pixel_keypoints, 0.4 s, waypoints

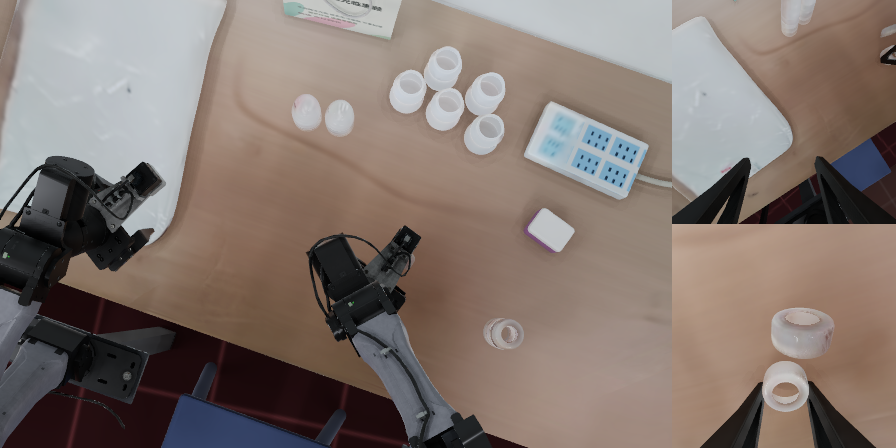R 52 92 1387, 13 -11 99, 81 59 -4, 44. L -280 -14 1252, 36 -20 91, 62 78 -7, 69. Camera 1412, 0 -9 -100

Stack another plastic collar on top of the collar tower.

R570657425557614432591641432 L242512500317524500275444500
